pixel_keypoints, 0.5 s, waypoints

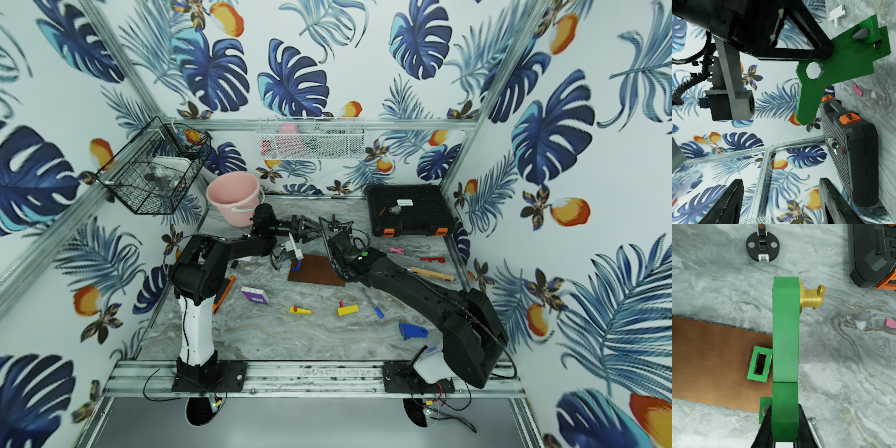R 48 124 759, 2 5 100, 99 -11 -1, 12. L -60 24 767, 100 7 -6, 2 45 89, 55. Camera 808, 0 -63 -78

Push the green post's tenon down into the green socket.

R503567541502552535507553534 L449507499484519503482503491
